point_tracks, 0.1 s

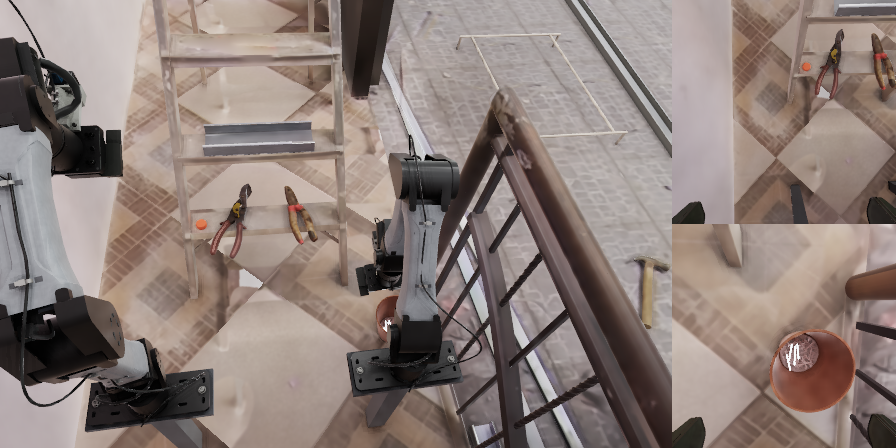R 121 148 1195, 0 33 94, 99 -16 5, 92. L -380 -90 722, -12 10 99, 99 -7 13, 92. Camera 1310, 7 -57 -82
0: (388.8, 271.6, 1.082)
1: (362.1, 286.5, 1.192)
2: (405.6, 278.9, 1.198)
10: (49.4, 143.9, 0.603)
11: (125.6, 163.2, 0.729)
12: (48.0, 167.4, 0.715)

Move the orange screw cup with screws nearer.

0: (383.8, 296.6, 1.118)
1: (360.6, 309.7, 1.230)
2: (403.0, 302.0, 1.231)
